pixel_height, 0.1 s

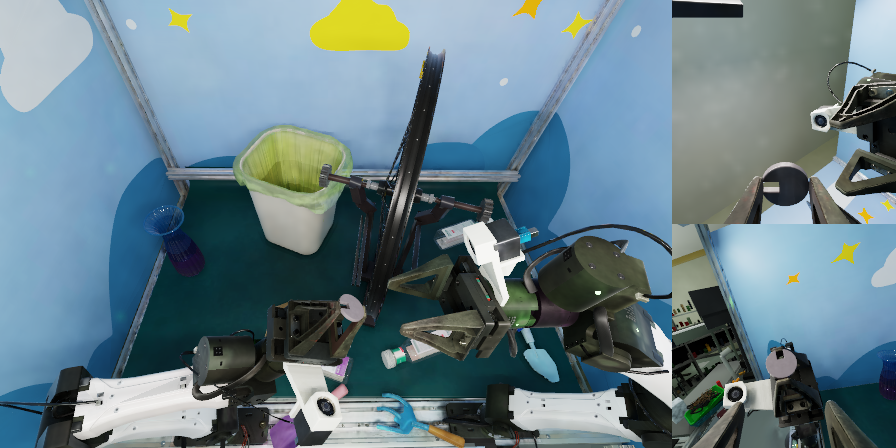R 89 340 154, -99 -8 -7, -9 24 97, 57. L 21 342 144, 56 -83 4, 82 56 9, 31. Camera 870, 3 79 62, 100 -3 0

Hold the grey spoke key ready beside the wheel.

R406305530500500500499 L348314526501500501495
